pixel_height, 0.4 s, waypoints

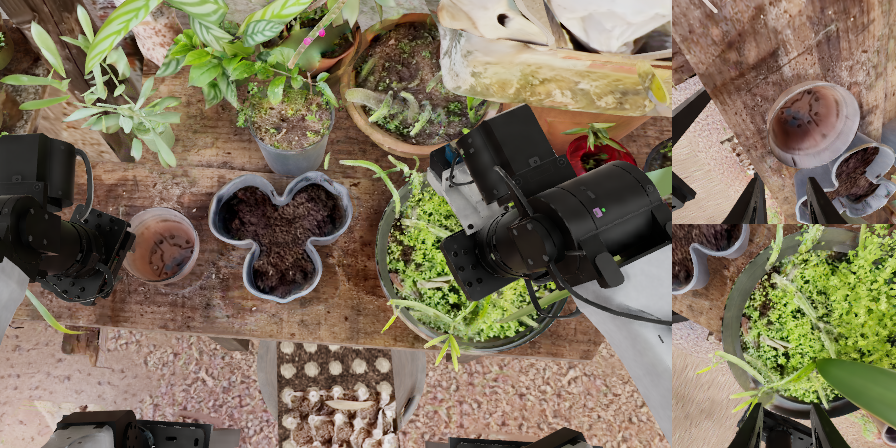R 153 575 174, -8 98 18, 89 -1 46, 36. L -276 658 194, 7 98 18, 36 -19 91, 36. Camera 797, 0 94 35, 100 0 0

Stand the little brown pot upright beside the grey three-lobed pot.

R472259221500500500501 L118265142499500500500
